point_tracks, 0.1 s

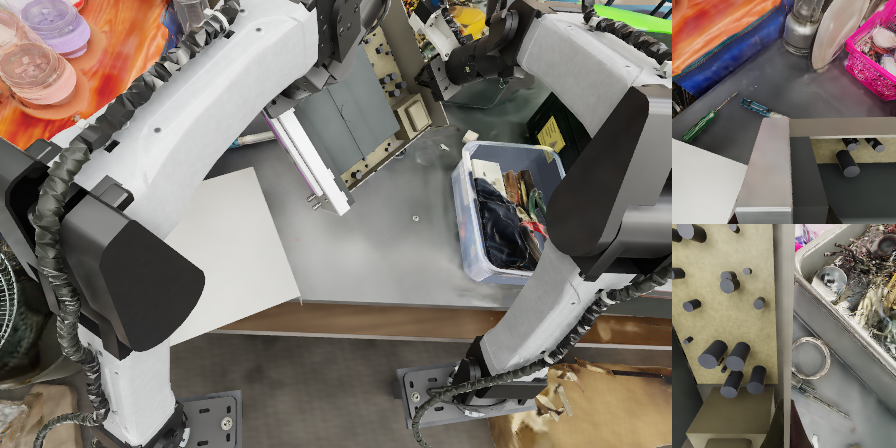R 156 -266 604, -45 -17 88, 74 -62 26, 2. L -95 -197 478, -47 -17 87, 74 -61 28, 37. Camera 585, 6 -44 -89
0: (474.9, 61.5, 0.499)
1: (417.1, 81.9, 0.601)
2: (425.3, 75.8, 0.607)
10: (301.6, 68.6, 0.374)
11: (285.8, 78.4, 0.486)
12: (254.3, 97.9, 0.470)

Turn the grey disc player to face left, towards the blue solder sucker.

0: (474.3, 56.7, 0.498)
1: (415.1, 63.7, 0.592)
2: (423.0, 58.1, 0.596)
10: (299.5, 54.6, 0.364)
11: (270.1, 58.6, 0.463)
12: (258.4, 65.4, 0.458)
